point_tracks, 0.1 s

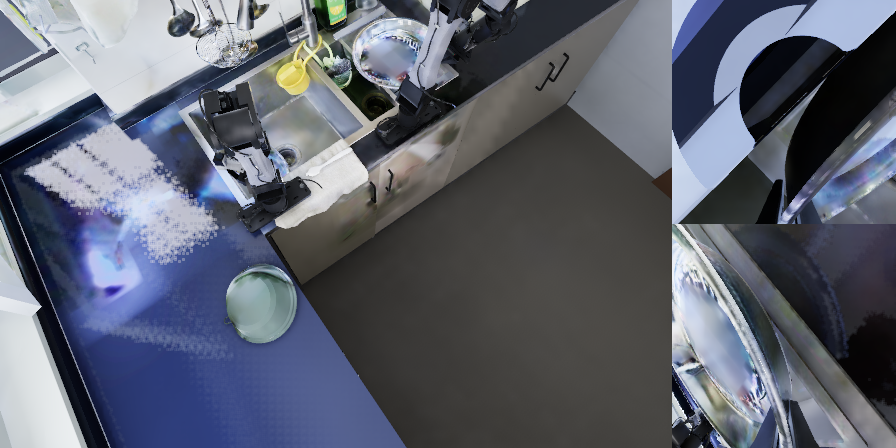R 309 -505 1233, -56 17 81, 78 42 46, 8. L -261 -127 1225, -31 35 88, 19 -89 42, 9. Camera 1006, -6 -37 -93
0: (469.4, 37.9, 1.136)
1: (433.8, 56.4, 1.226)
2: (439.9, 62.0, 1.239)
10: (255.6, 163.2, 1.119)
11: (251.6, 178.3, 1.231)
12: (249.0, 186.3, 1.219)

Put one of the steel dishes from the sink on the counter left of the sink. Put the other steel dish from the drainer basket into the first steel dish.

0: (469.5, 37.2, 1.134)
1: (434.7, 56.5, 1.226)
2: (439.0, 60.5, 1.235)
10: (255.6, 163.2, 1.119)
11: (251.2, 179.5, 1.229)
12: (249.4, 185.1, 1.221)
